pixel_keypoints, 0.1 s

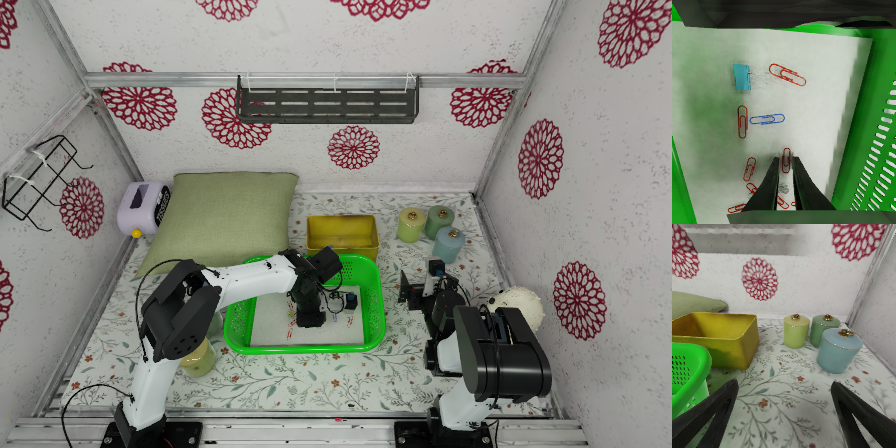R 217 127 887, -8 -62 78, 100 -6 5, 93. L -49 252 898, 16 68 72, 6 72 -69, 16. Camera 861, 1 -67 -75

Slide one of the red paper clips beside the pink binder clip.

R598631500 L472609506482654506482631510
